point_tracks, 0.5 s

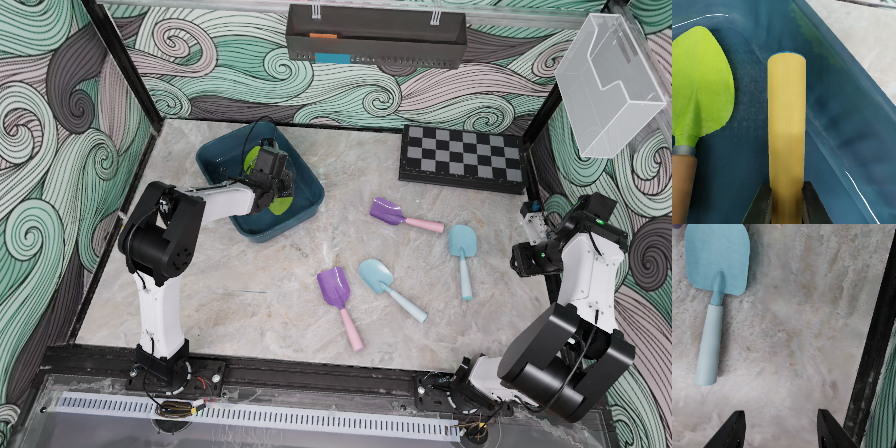R 407 83 823, 0 24 97, 99 -11 3, 46. L -151 -118 1034, 7 -26 96, 99 -7 -9, 18. Camera 893, 1 -50 -87
0: (556.2, 253.4, 0.707)
1: (510.1, 264.6, 0.822)
2: (540.0, 261.0, 0.824)
10: (269.7, 188.0, 0.918)
11: (287.0, 179.9, 1.032)
12: (273.3, 181.0, 1.036)

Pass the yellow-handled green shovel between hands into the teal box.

0: (553.2, 258.5, 0.711)
1: (506.0, 270.7, 0.824)
2: (535.3, 267.7, 0.828)
10: (269.6, 193.9, 0.943)
11: (282.3, 183.3, 1.056)
12: (275.2, 184.1, 1.058)
